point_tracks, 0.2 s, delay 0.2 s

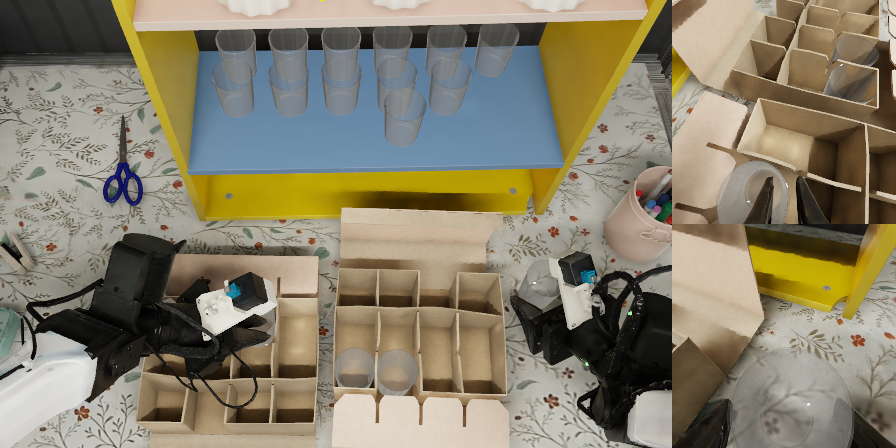R 279 94 893, -37 -48 79, 91 -37 20, 72. L -99 133 818, 75 12 65, 26 85 -45, 15. Camera 869, 0 -46 -89
0: (601.4, 349.3, 0.798)
1: (511.9, 306.6, 0.884)
2: (568.8, 280.2, 0.902)
10: (169.2, 328.6, 0.740)
11: (259.9, 343.3, 0.810)
12: (254.2, 317.4, 0.826)

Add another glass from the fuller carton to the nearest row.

0: (601.5, 349.2, 0.798)
1: (511.6, 306.6, 0.884)
2: (569.2, 279.8, 0.902)
10: (171.6, 329.6, 0.744)
11: (259.9, 343.9, 0.818)
12: (254.2, 318.7, 0.833)
